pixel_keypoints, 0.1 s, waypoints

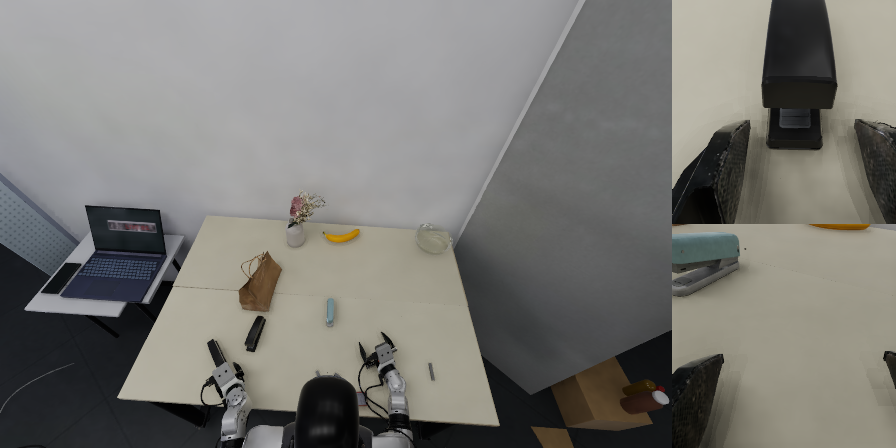R 127 413 1027, -38 -56 74, 92 -33 22, 82. L -364 485 953, -55 -15 82, 78 -45 44, 52. Camera 1057, 2 -68 -74

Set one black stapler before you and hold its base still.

L399751505398707501380726505
